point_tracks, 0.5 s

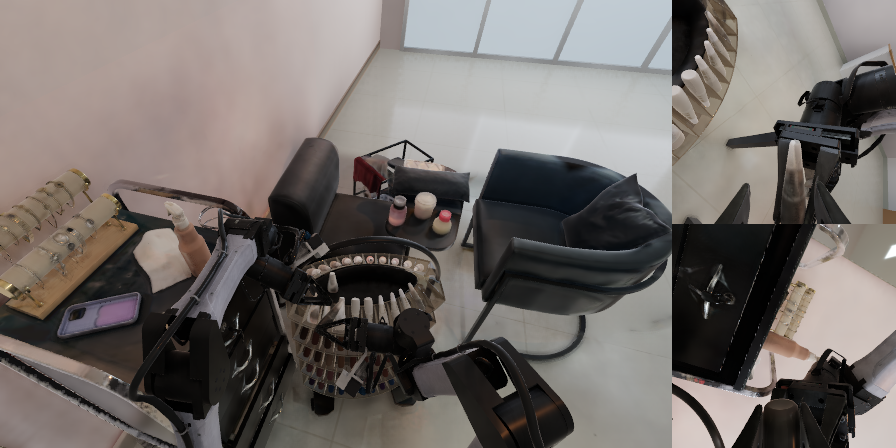R -27 220 695, -99 -12 7, -3 -34 -94, 22. L -27 159 710, 85 48 23, 29 -5 -96, 42. Camera 1111, -2 -70 -71
0: (380.5, 338.0, 0.686)
1: (323.5, 330.1, 0.715)
2: (322.2, 329.3, 0.675)
10: (272.8, 273.8, 0.682)
11: (326.9, 301.2, 0.680)
12: (319.6, 296.5, 0.739)

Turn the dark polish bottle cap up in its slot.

0: (380.4, 338.1, 0.687)
1: (323.5, 329.8, 0.711)
2: (322.4, 329.0, 0.681)
10: (284.1, 279.0, 0.684)
11: (338.1, 304.1, 0.686)
12: (332.5, 300.7, 0.730)
